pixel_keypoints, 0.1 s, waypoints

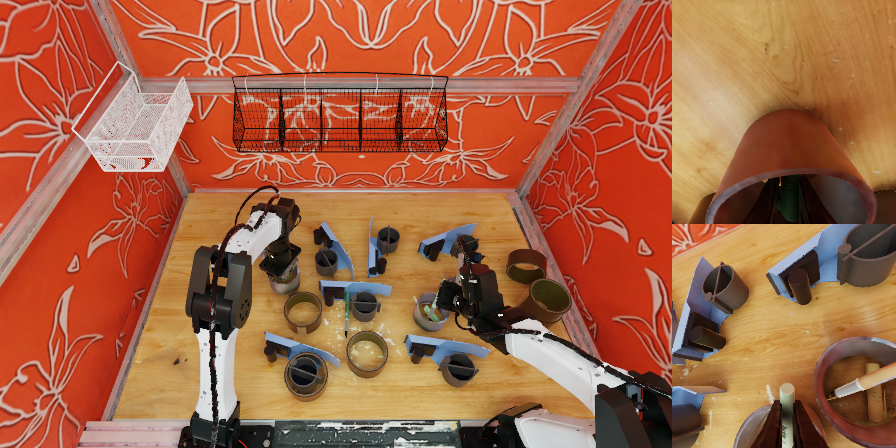R 273 163 908, -16 -13 98, 94 27 19, 9. L -144 141 991, -1 64 76, 51 -66 56, 16. Camera 894, 0 -64 -77

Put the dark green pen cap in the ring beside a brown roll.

R632619500604594501611597499 L443538500450572495446580504
